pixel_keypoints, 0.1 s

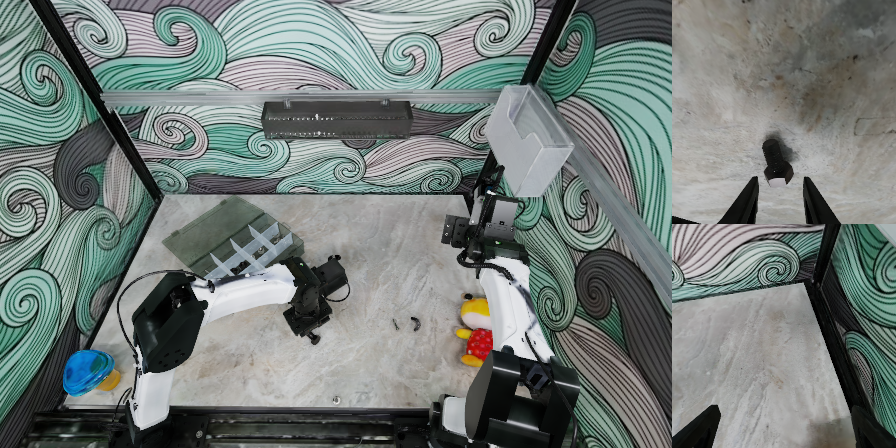R 325 12 799, 16 -17 97, 98 16 -14, 92. L -64 263 843, 4 64 77, 83 -44 33, 32. Camera 866, -1 -64 -76

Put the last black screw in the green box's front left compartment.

R647523500 L470629517482652514466667516
